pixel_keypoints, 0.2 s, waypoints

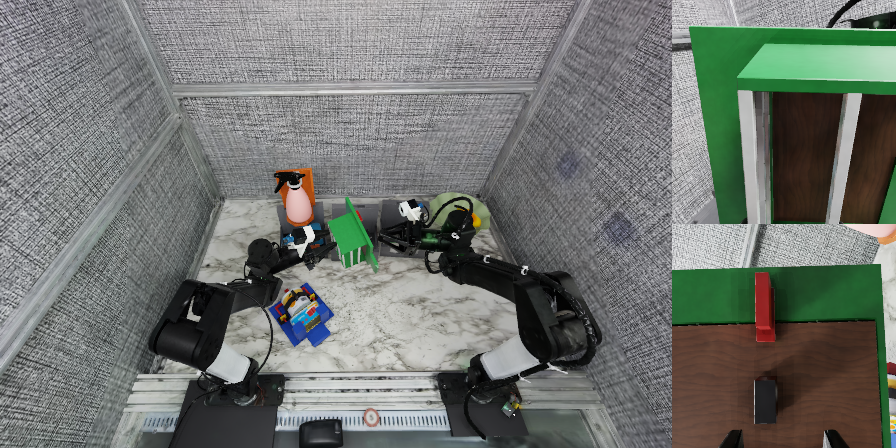R 129 32 752, -99 -9 10, 6 43 90, 37. L -12 38 747, 92 -38 10, 39 84 -39, 33. Camera 856, -2 -66 -75

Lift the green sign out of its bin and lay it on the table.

R593524500548512505546523495 L454547509497527520494518503
